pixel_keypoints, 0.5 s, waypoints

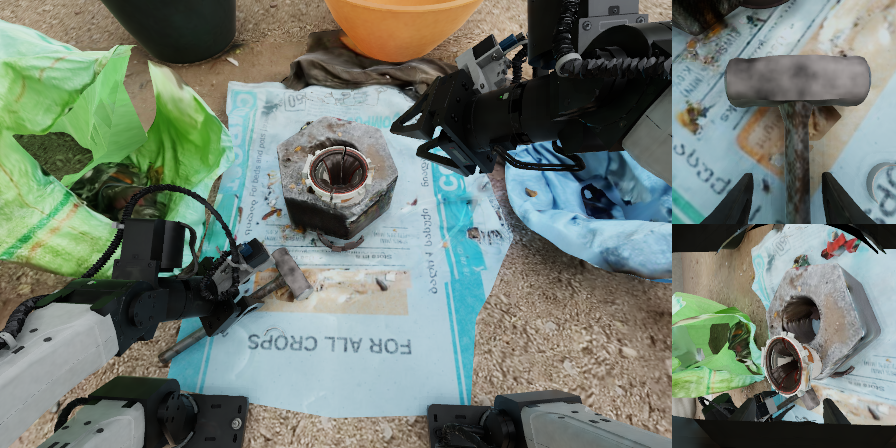R 98 -109 407, -59 -5 81, 73 41 55, 51. L -146 116 543, 48 13 87, 56 72 -42, 49. Camera 556, -3 -48 -88

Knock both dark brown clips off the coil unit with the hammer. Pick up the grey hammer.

R682341460562341461597394474 L352628500422652494403600505
